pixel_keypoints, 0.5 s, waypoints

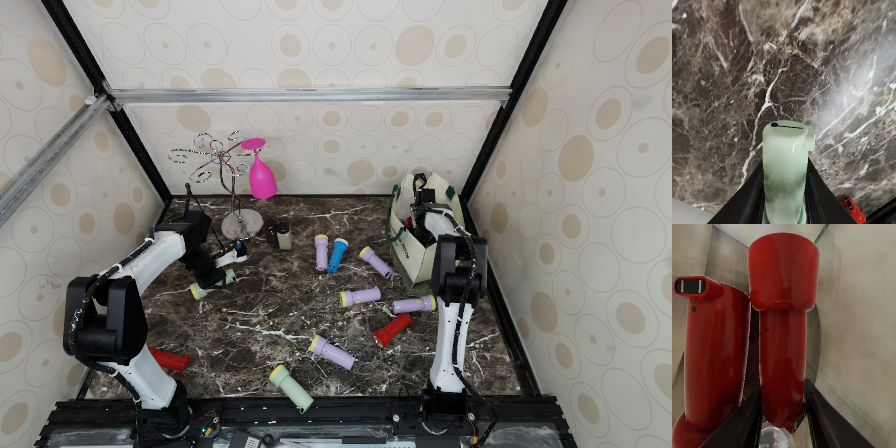R 288 66 1062, 15 39 91, 98 -19 -8, 40. L -336 163 895, 12 57 81, 55 64 -53, 36. Camera 878, 1 -64 -77

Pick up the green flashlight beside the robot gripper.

R588508498574531498595525498 L366536437400569448393556442
